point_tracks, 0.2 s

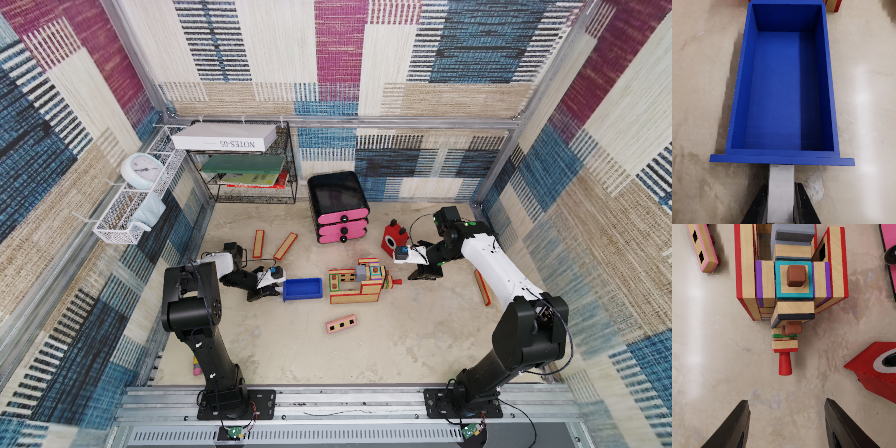R 225 136 863, -48 47 74, -1 -85 53, 53. L -202 225 963, 67 41 62, 10 78 -62, 14. Camera 911, 1 -63 -78
0: (440.4, 253.6, 0.774)
1: (412.4, 280.7, 0.844)
2: (408.7, 258.1, 0.882)
10: (245.2, 280.3, 0.889)
11: (275.8, 295.4, 0.952)
12: (276.2, 286.1, 0.974)

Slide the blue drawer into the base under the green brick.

0: (440.4, 253.6, 0.774)
1: (412.4, 280.9, 0.844)
2: (408.6, 258.1, 0.883)
10: (245.4, 281.5, 0.884)
11: (277.3, 294.3, 0.949)
12: (277.5, 288.8, 0.961)
